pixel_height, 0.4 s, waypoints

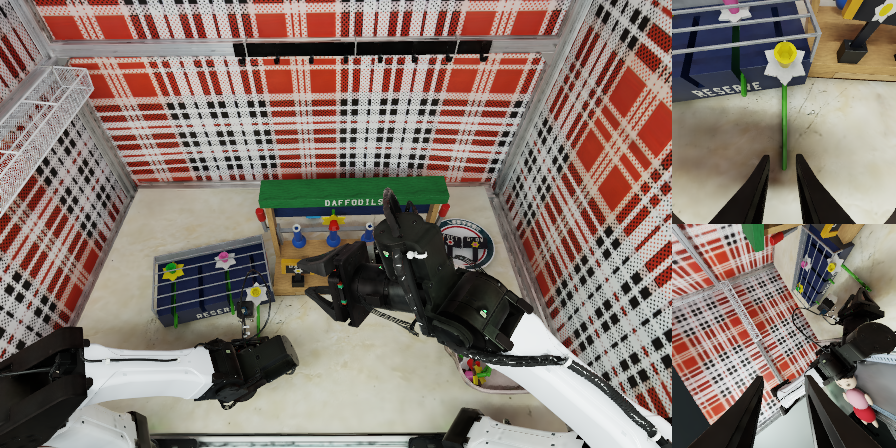R -43 494 307, -83 42 37, 20 84 -51, 43. L -184 821 343, -9 73 68, 99 2 11, 29. Camera 877, -1 77 64, 100 1 0

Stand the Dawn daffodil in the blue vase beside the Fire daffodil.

R310278383500500500500 L256346050509501500501
